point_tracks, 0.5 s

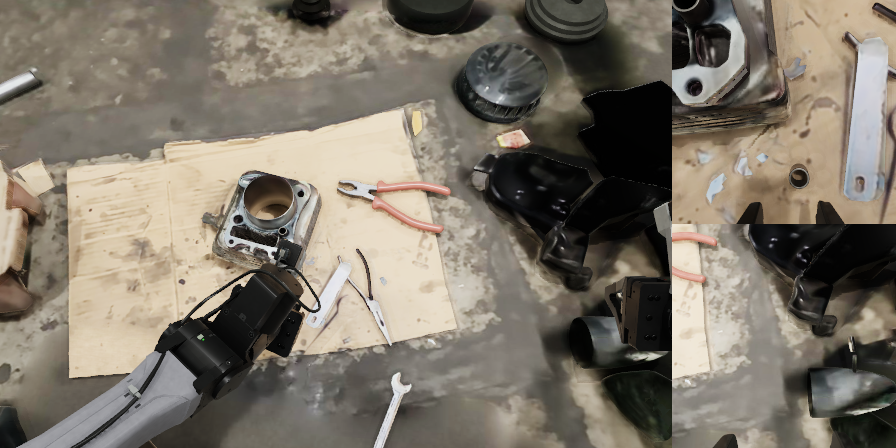R 332 77 573, -2 -13 99, 100 0 2, 49. L -82 119 772, 19 -13 97, 91 38 -13, 29. Camera 821, 0 -40 -91
0: (718.2, 329.3, 0.454)
1: (605.7, 293.7, 0.572)
2: (668.0, 293.6, 0.573)
10: (252.2, 330.1, 0.655)
11: (295.6, 310.6, 0.769)
12: (265.7, 297.2, 0.775)

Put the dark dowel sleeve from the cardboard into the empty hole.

0: (717.8, 329.4, 0.454)
1: (605.3, 293.7, 0.572)
2: (668.2, 293.7, 0.573)
10: (254.2, 332.5, 0.658)
11: (300.3, 311.0, 0.769)
12: (269.9, 297.1, 0.777)
